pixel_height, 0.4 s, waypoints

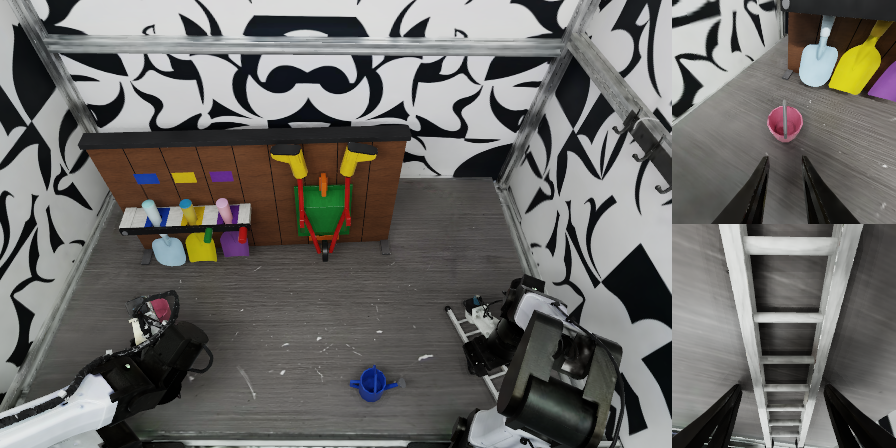R 344 854 317, 1 100 -2, 95 0 32, 86. L -349 785 353, -41 51 75, 88 1 48, 36. Camera 870, 1 78 63, 100 -2 0

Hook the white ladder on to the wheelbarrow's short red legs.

R490361014501500500501 L158330084501500499499
